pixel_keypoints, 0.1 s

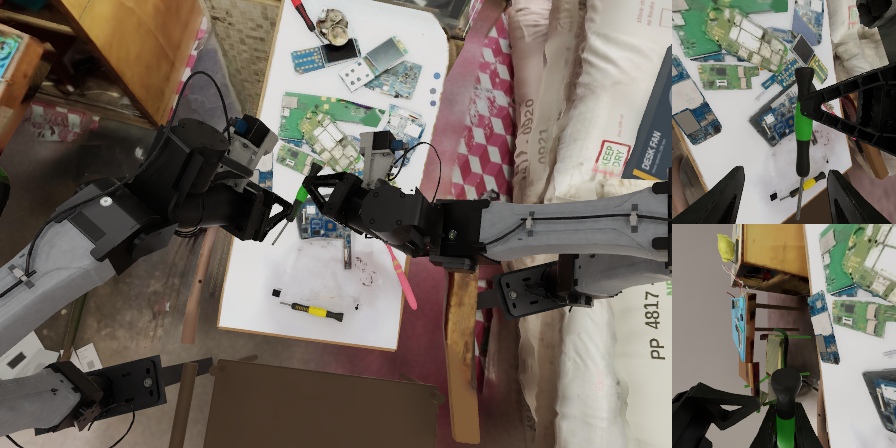R -35 -58 694, -77 -40 49, 42 25 87, 13. L -93 -33 667, 57 -7 82, 76 42 -50, 61. Camera 829, 1 -23 -97

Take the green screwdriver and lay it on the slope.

R539497521475442532482449515 L371482503456495502421463500
